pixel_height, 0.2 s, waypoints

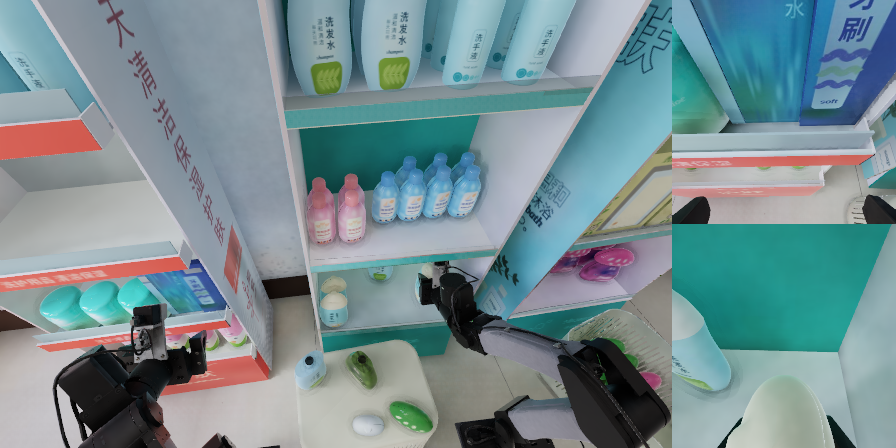R 245 753 486, -11 42 90, 99 0 12, 42. L -329 576 235, -9 55 83, 99 1 11, 92. Camera 884, -2 73 68, 100 3 0

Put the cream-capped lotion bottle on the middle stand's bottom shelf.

R429280119497503499458 L178339309
